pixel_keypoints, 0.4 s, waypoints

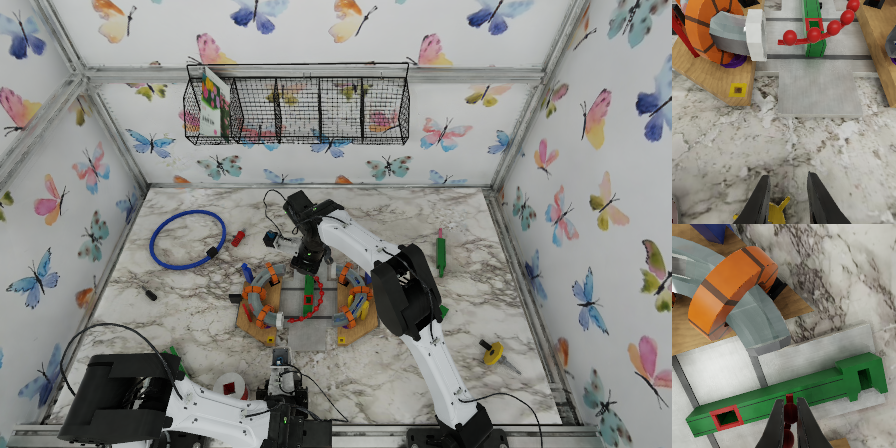R -83 114 956, -26 54 80, 30 -74 60, 12. L -105 336 813, 0 -22 98, 100 0 0, 28. Camera 883, 0 -63 -78

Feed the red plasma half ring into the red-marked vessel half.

R476532500466571504468561496 L444788500464728500440728500
